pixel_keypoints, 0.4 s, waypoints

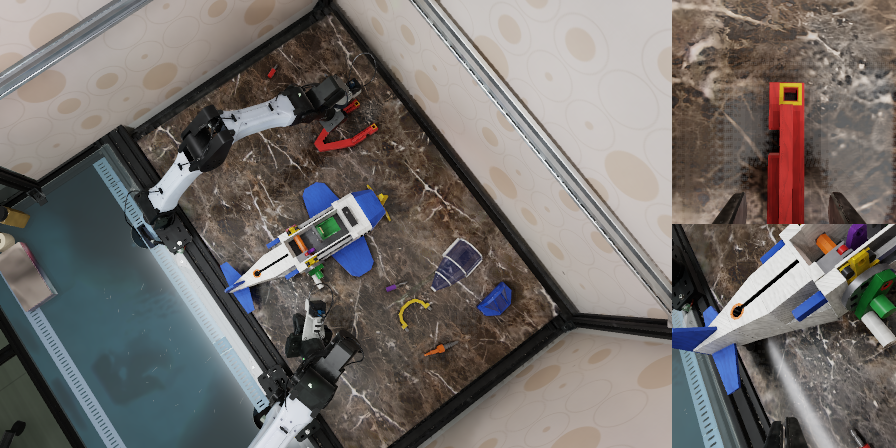R -93 229 1152, -39 -51 76, 89 1 46, 3. L 6 -319 1379, 38 -12 92, 58 81 -13, 45. Camera 1346, 0 -15 -99

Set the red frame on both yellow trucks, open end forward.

R480696500458642501465641499 L486330508509346508498324507
